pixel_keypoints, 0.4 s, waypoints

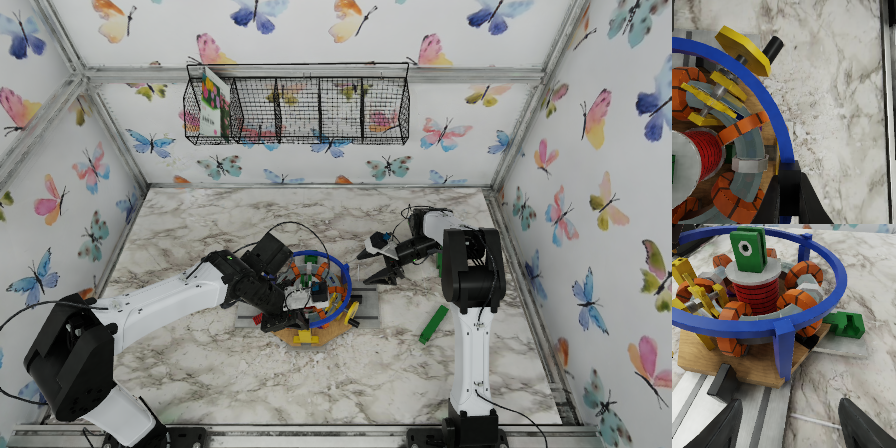R 76 115 957, -89 39 24, -17 -77 61, 73. L -77 212 804, 52 58 62, 2 72 -69, 14. Camera 883, 0 -63 -78

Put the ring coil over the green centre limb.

R572540500533592497525542502 L430609504465652512466639499
